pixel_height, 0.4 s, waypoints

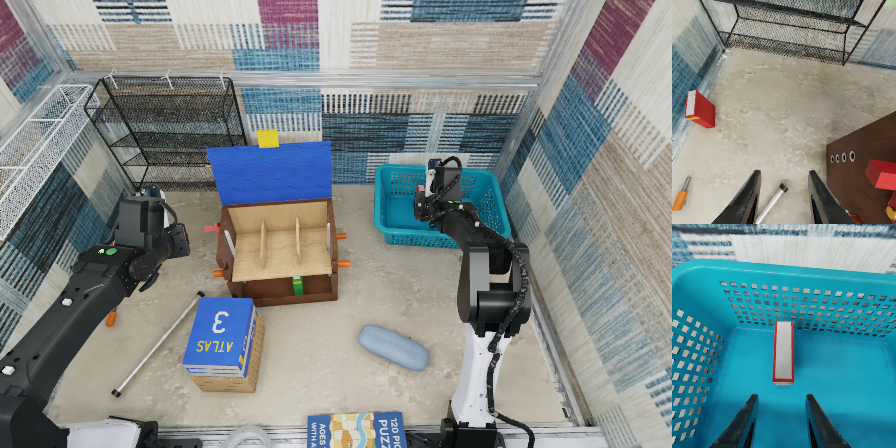R 251 765 703, -1 65 76, 100 0 1, 35. L -354 650 495, -14 66 74, 98 -1 20, 35. Camera 876, 0 78 63, 100 0 0

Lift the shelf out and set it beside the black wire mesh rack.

R427201111500500500501 L220236263488507500501
